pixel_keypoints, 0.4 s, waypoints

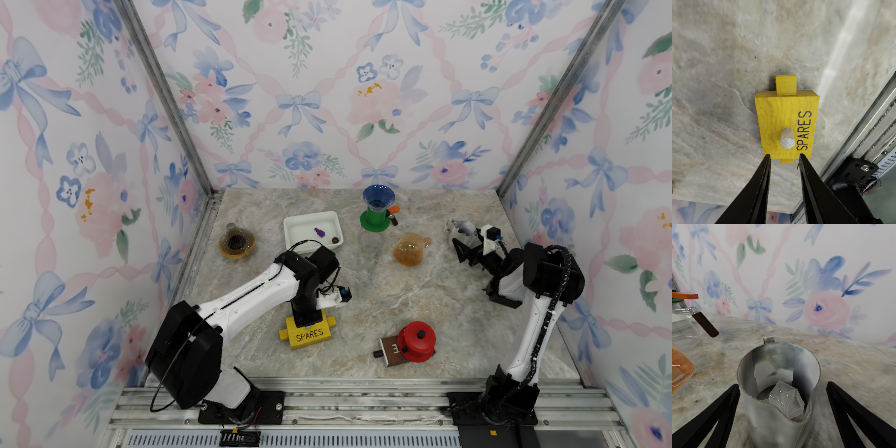R 441 43 1033, -45 -67 59, 89 -36 28, 92. L -74 245 808, 1 62 79, 27 76 -60, 29. Camera 879, 1 -63 -78

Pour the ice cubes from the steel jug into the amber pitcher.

R653554506613525504640507508 L468609500474653497470623503
